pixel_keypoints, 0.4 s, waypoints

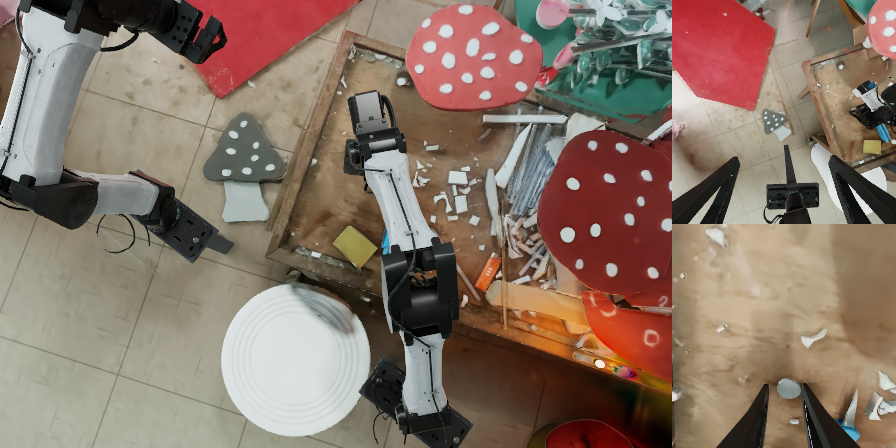R 69 -126 1023, 2 -4 100, 99 10 -2, 35. L -211 -302 755, 28 -20 94, 79 60 -11, 94. Camera 1010, 0 -15 -99

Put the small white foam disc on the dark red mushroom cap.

R538404507526412506543415506 L310178500391235500332170500
